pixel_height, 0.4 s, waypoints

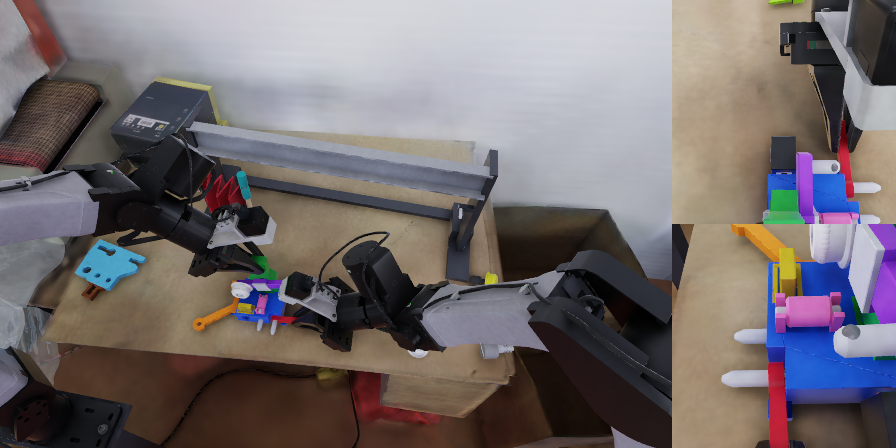R -60 655 272, -82 57 11, 13 1 99, 9. L -124 565 327, 70 71 -8, -13 2 -99, 14. Camera 673, 0 81 58, 100 0 0

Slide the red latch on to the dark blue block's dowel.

R312320028499499500513 L249277085493499511486
